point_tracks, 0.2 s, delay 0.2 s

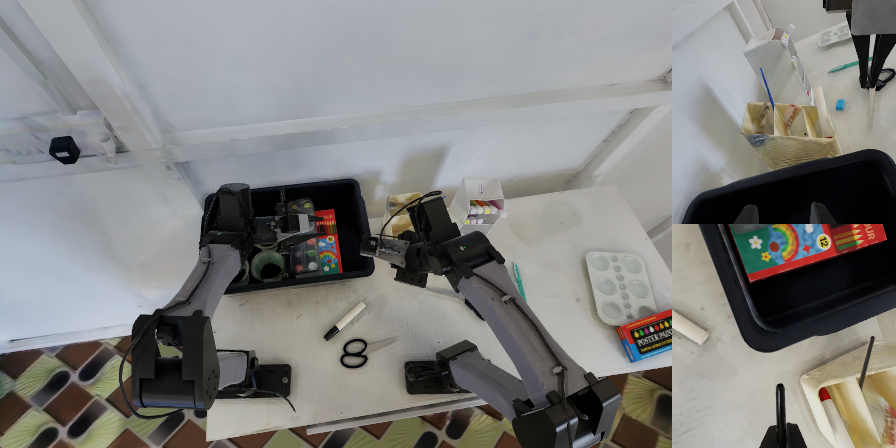R 127 81 781, -33 16 93, 22 -95 24, 5. L -38 6 782, 96 -7 26, 10 99 -11, 29. Camera 900, -2 -49 -87
0: (425.5, 257.3, 0.669)
1: (393.4, 266.7, 0.778)
2: (395.5, 255.6, 0.784)
10: (262.6, 231.1, 0.751)
11: (319.7, 238.0, 0.780)
12: (317.5, 215.7, 0.785)

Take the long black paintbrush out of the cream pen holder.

0: (415.3, 277.5, 0.711)
1: (397.5, 294.5, 0.818)
2: (397.8, 285.8, 0.825)
10: (262.6, 231.0, 0.751)
11: (319.7, 238.0, 0.780)
12: (317.5, 215.6, 0.785)
